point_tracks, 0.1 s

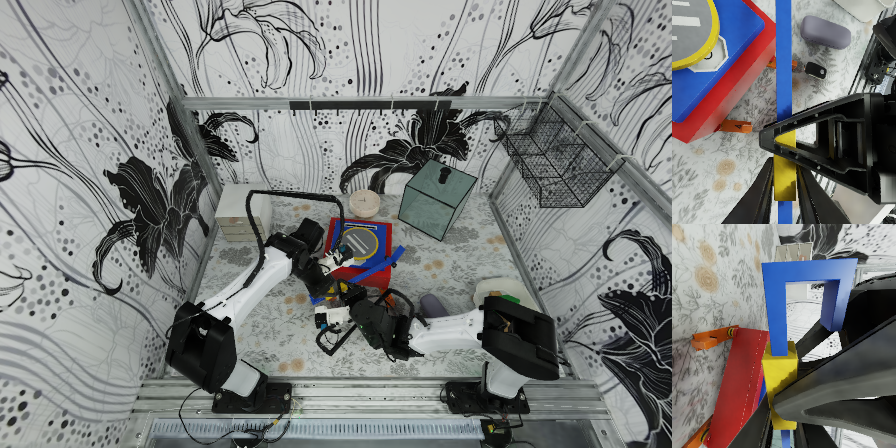R 16 172 822, -46 -50 74, -13 -78 -61, 19. L -12 181 804, 50 56 66, 44 49 -75, 20. Camera 901, -1 -63 -77
0: (364.0, 316.5, 0.734)
1: (342.4, 289.8, 0.834)
2: (340.7, 280.7, 0.810)
10: (307.0, 269.9, 0.725)
11: (334.9, 294.8, 0.789)
12: (328.7, 285.2, 0.819)

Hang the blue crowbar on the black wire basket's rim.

0: (364.1, 317.0, 0.734)
1: (342.2, 288.5, 0.830)
2: (341.2, 283.0, 0.816)
10: (306.8, 269.9, 0.725)
11: (336.8, 297.9, 0.779)
12: (326.6, 282.2, 0.828)
